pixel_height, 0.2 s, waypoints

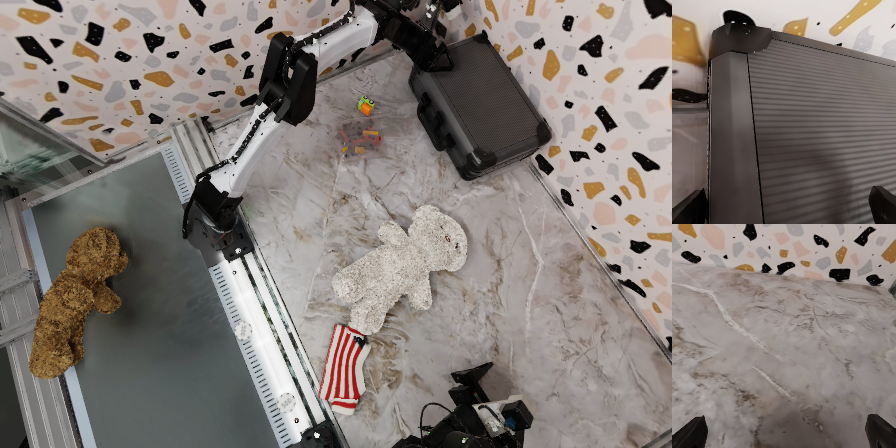R 321 663 -162, 84 33 43, 48 -11 -87, 93. L 260 650 596, 84 54 -5, 21 -41 -89, 93. Camera 750, 0 97 25, 100 0 0

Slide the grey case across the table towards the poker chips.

R508371097495490508500 L450075101495509500500
